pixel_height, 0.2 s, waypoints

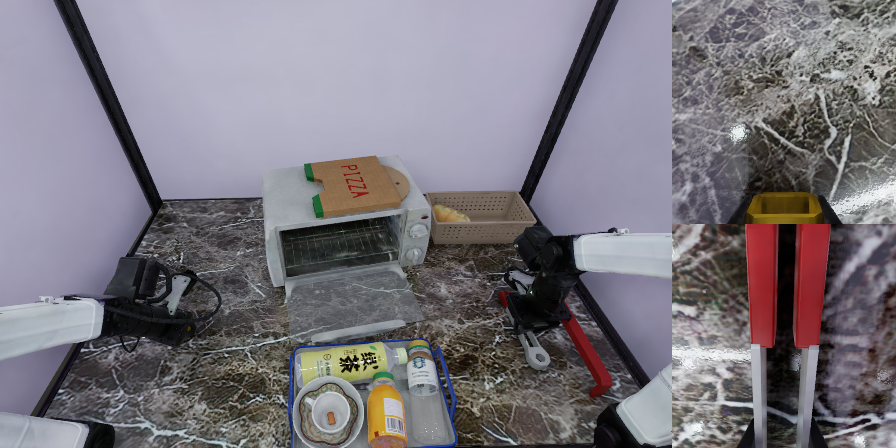R 387 669 420, 0 100 3, 100 -1 5, 25. L -335 666 430, 14 87 47, 95 1 -31, 36. Camera 684, -1 66 75, 100 2 0

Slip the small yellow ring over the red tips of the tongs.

R530328034495500499475 L181327029496500500464
